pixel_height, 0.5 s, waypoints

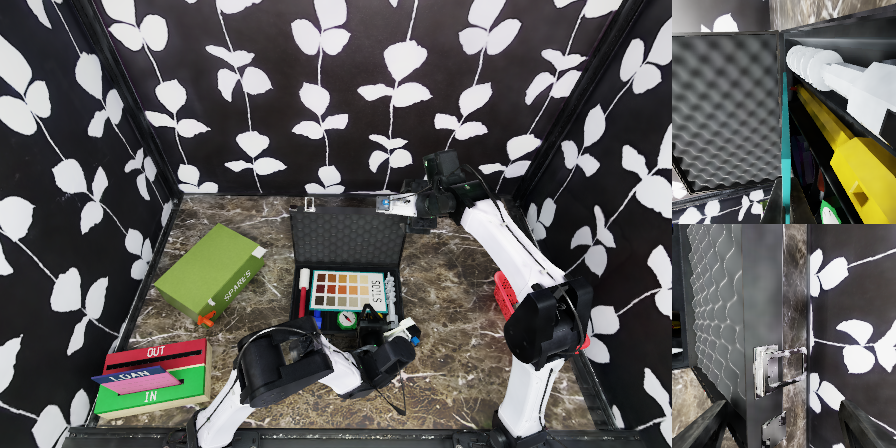R 177 657 596, -32 76 56, 2 -59 81, 77. L 88 832 411, -4 22 97, -2 97 -22, 4. Camera 893, 1 77 64, 100 -1 0

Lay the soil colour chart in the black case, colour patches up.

R405208236500500500501 L366312052485500503511
